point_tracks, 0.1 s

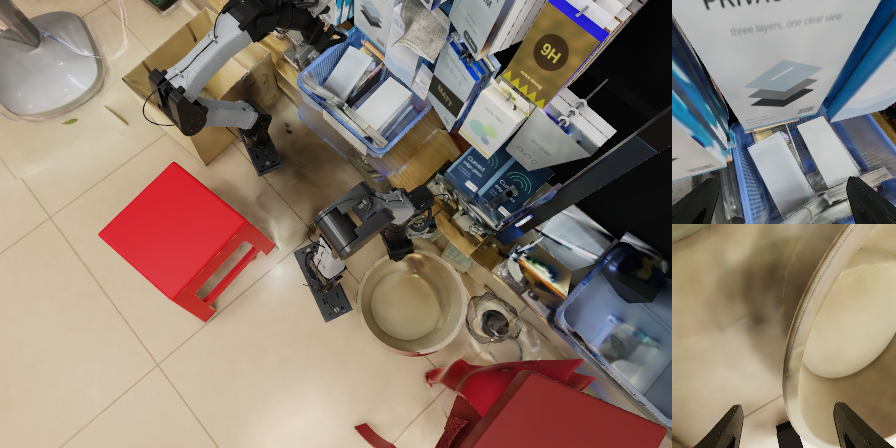R 164 71 1204, 8 51 85, 28 81 -51, 65. L -5 -482 1027, 75 -17 65, 43 86 -28, 92. Camera 1304, 0 -28 -96
0: (395.9, 227.5, 1.102)
1: (388.9, 236.6, 1.226)
2: (399.5, 261.9, 1.182)
10: (293.7, 16.5, 0.949)
11: (344.2, 41.1, 1.011)
12: (324.2, 7.1, 1.042)

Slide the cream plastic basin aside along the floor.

0: (396.4, 234.3, 1.127)
1: (389.1, 243.2, 1.250)
2: (399.7, 268.0, 1.206)
